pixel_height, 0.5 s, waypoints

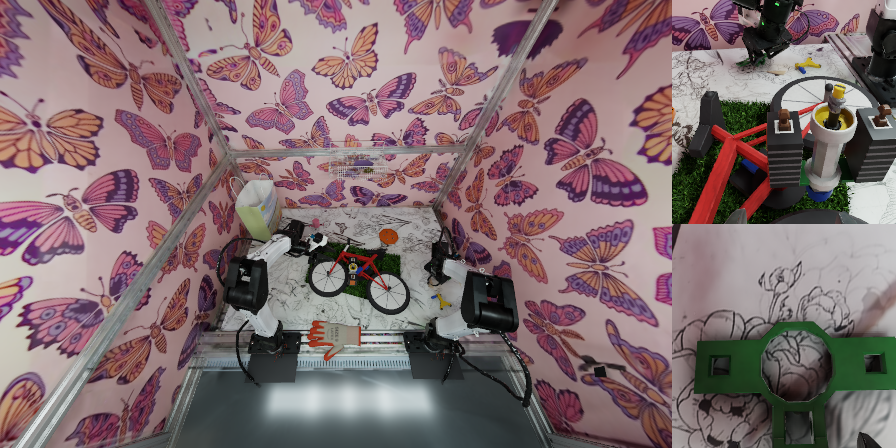R 470 855 394, 39 89 24, 54 -1 -84, 51. L -31 684 401, 96 25 -14, -15 0 -99, 41. Camera 883, -1 77 64, 100 2 0

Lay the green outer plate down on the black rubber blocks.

R437274015500499499501 L332255200500500500499
